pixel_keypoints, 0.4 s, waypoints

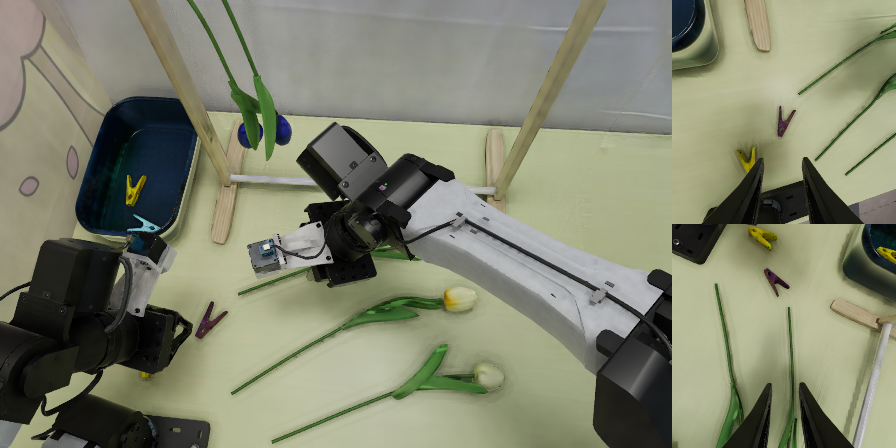R -33 54 655, -46 39 80, -29 -91 28, 29. L -212 131 630, 27 9 96, 94 18 -29, 41. Camera 715, -6 -37 -93

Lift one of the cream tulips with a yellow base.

R504505556472581550461528550 L245686505325689513278677500
